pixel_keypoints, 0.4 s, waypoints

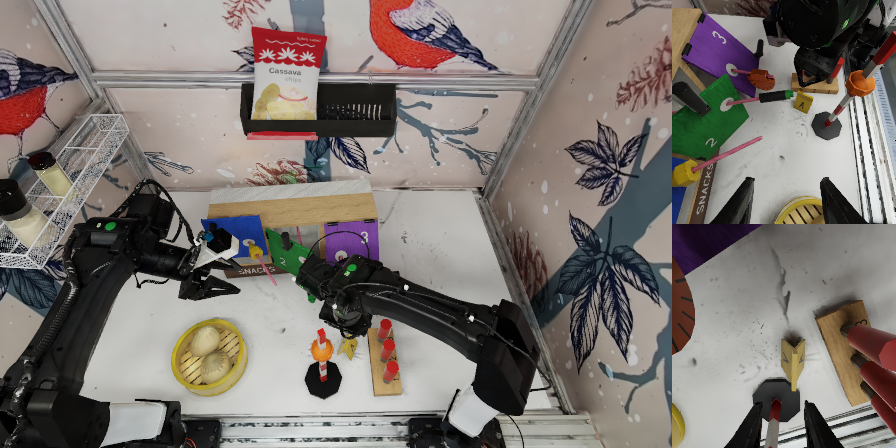R 24 218 776, 2 48 88, 93 32 -20, 28. L -199 107 679, 77 33 54, 12 77 -63, 45. Camera 883, 2 -63 -77

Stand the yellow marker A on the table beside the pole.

R541586443526608451551622446 L336557500398605497400559503
